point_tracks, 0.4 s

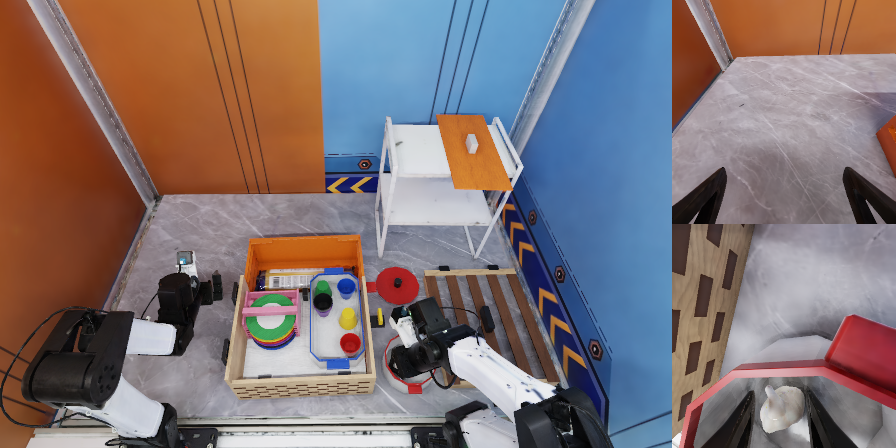R 154 332 859, -32 48 82, 90 -11 42, 42. L -369 137 955, -16 -41 90, 99 -5 15, 97. Camera 891, -1 -65 -76
0: (427.1, 354.1, 0.761)
1: (389.8, 367.2, 0.846)
2: (411.3, 360.0, 0.872)
10: (187.1, 303.4, 0.847)
11: (219.6, 274.4, 0.964)
12: (173.3, 277.5, 0.946)

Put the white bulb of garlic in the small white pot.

0: (433.3, 355.6, 0.738)
1: (395.7, 372.2, 0.820)
2: (417.5, 364.8, 0.846)
10: (187.1, 303.4, 0.847)
11: (219.5, 274.3, 0.964)
12: (173.3, 277.4, 0.946)
